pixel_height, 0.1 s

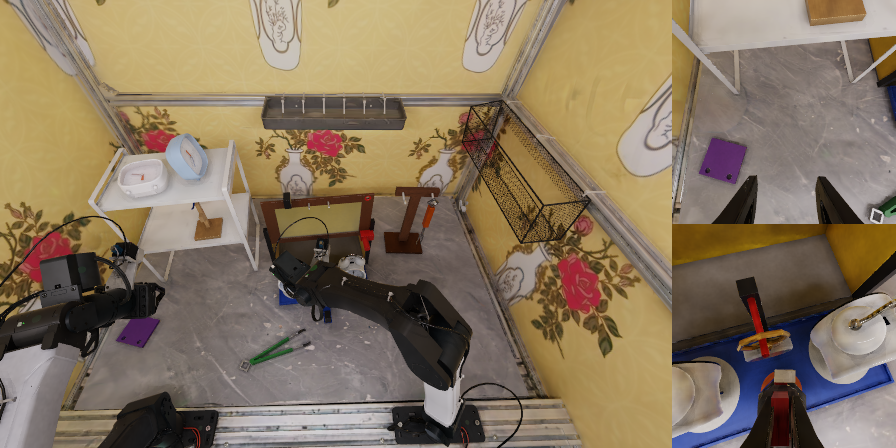R -31 708 398, 13 78 61, 99 -3 -16, 11. L -414 586 292, -2 78 62, 100 -1 4, 44. Camera 801, 1 76 65, 100 -1 0

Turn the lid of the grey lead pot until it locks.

R323276098503500502489 L150293215500500500500
